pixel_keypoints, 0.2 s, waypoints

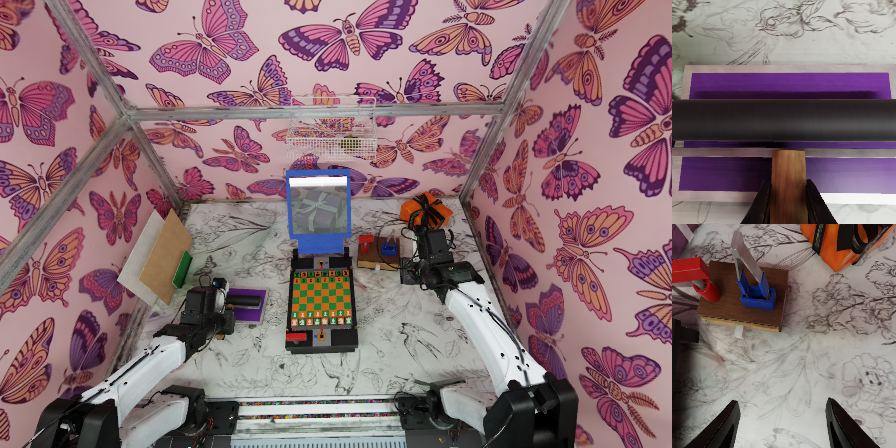R 216 123 812, -1 8 100, 100 -2 1, 60. L -323 269 877, 3 8 100, 100 4 -3, 22. Camera 888, -1 -63 -78

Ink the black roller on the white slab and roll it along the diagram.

R592572500562567500593566500 L376642517399630514389629514
